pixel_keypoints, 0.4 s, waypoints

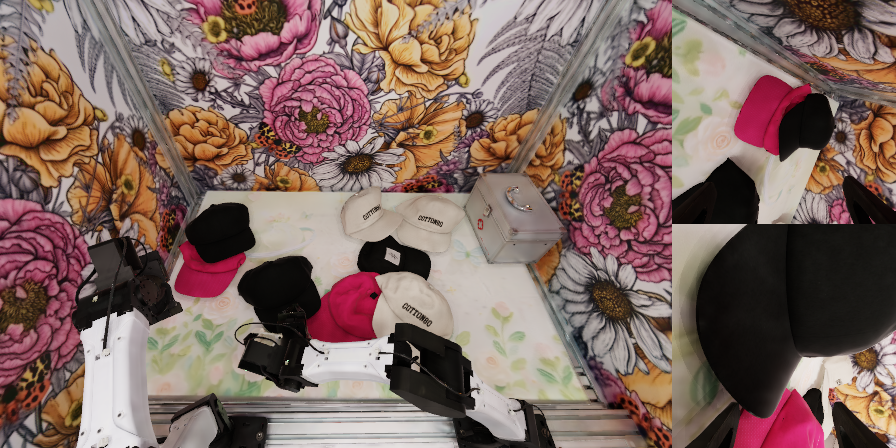R -102 247 765, -4 -29 96, -9 -95 -30, 67. L -387 132 652, -30 6 95, -36 -93 -5, 93. Camera 795, 0 -64 -76

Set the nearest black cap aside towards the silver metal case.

R458682520465655515461617520 L309602499317553499336624499
